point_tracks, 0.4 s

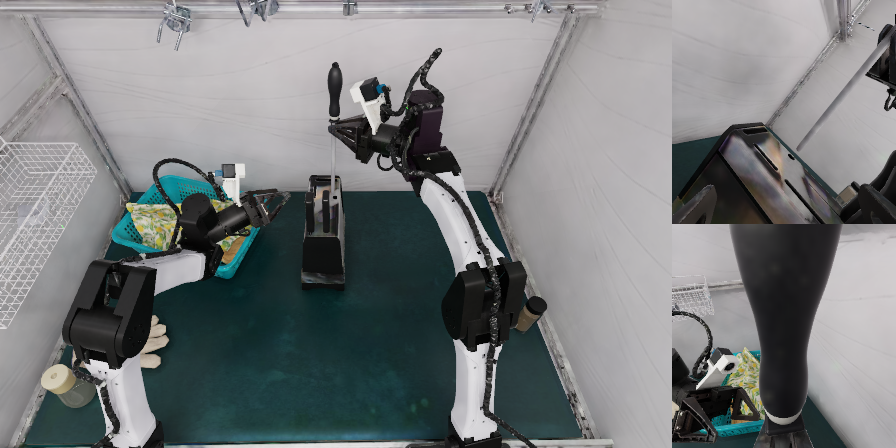R -1 -194 778, -91 -28 31, 42 -67 61, 10. L -131 -67 877, 82 -49 29, 41 15 -90, 92. Camera 878, 1 -65 -76
0: (392.2, 140.8, 0.741)
1: (332.4, 131.9, 0.769)
2: (338.5, 124.2, 0.787)
10: (231.1, 220.2, 0.842)
11: (285.7, 196.6, 0.827)
12: (272.2, 192.4, 0.927)

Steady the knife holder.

0: (395.8, 143.2, 0.740)
1: (336.9, 132.4, 0.771)
2: (341.1, 127.2, 0.783)
10: (231.1, 220.2, 0.842)
11: (285.8, 196.6, 0.826)
12: (272.1, 192.4, 0.928)
